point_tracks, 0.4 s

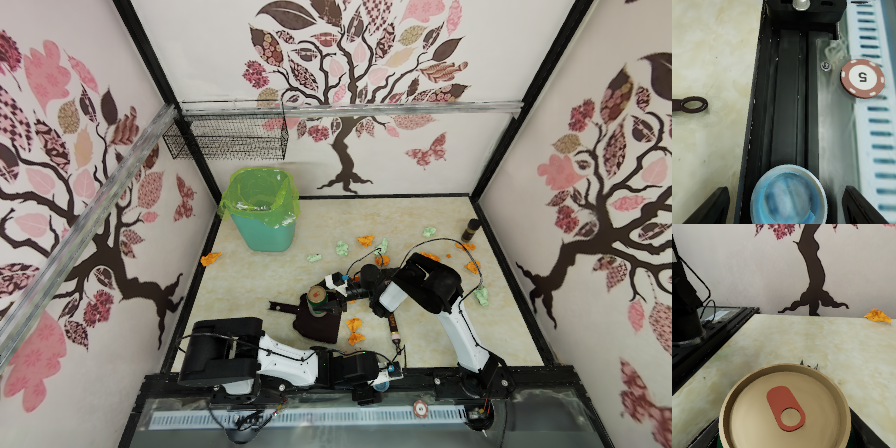R -62 231 842, -98 17 -8, -18 -76 62, 64. L 122 430 747, 68 43 59, 5 78 -63, 71. Camera 888, -1 -63 -77
0: (353.7, 291.0, 0.852)
1: (317.9, 311.2, 0.816)
2: (314.3, 286.0, 0.868)
10: (351.8, 375.4, 0.676)
11: (382.7, 399.2, 0.719)
12: (377.5, 361.6, 0.776)

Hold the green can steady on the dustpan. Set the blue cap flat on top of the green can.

0: (353.7, 291.1, 0.852)
1: (317.8, 309.9, 0.819)
2: (314.5, 287.2, 0.865)
10: (352.4, 376.3, 0.684)
11: (381.9, 400.4, 0.727)
12: (376.8, 362.8, 0.786)
